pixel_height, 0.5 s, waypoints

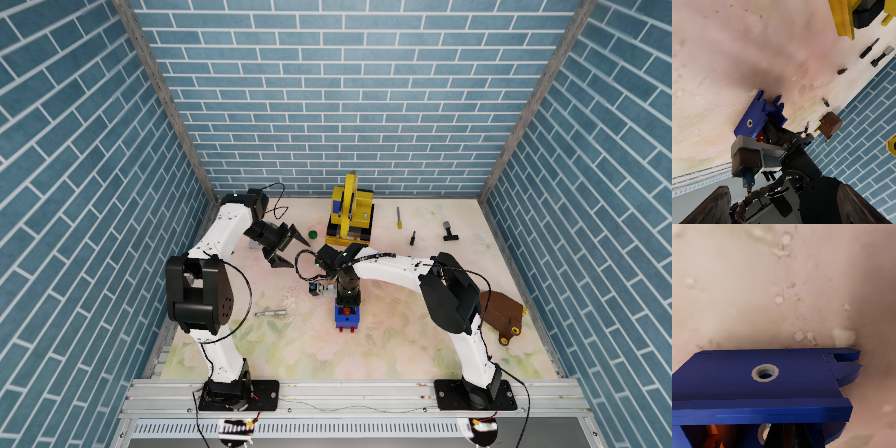R 41 832 379, -1 100 0, 3 0 100, 6. L -103 688 459, 69 72 -5, 62 -55 56, 75. Camera 874, 1 77 64, 100 -1 0

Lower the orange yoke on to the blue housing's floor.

R347303034500500499494 L299254186500500500500
